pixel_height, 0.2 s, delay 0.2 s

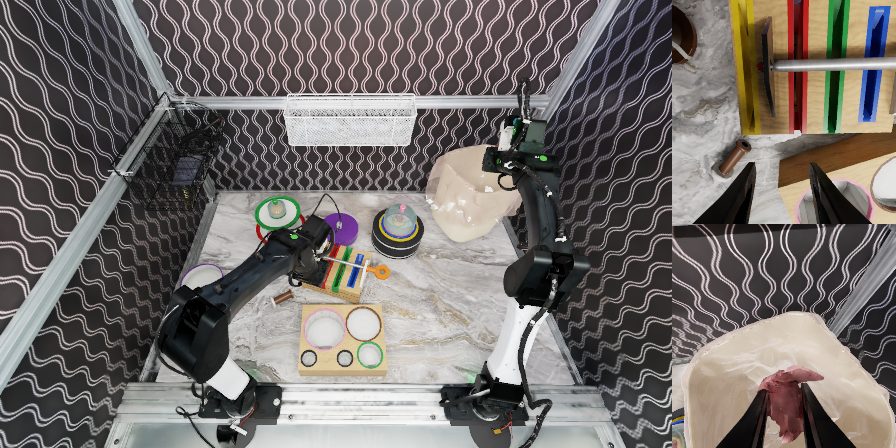R 453 561 700, 12 56 82, 99 1 -15, 28. L -74 747 420, 9 97 25, 95 0 -32, 47. Camera 870, -1 77 63, 100 1 0

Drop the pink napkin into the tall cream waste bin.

R495154319508501498497 L312277123500500500501
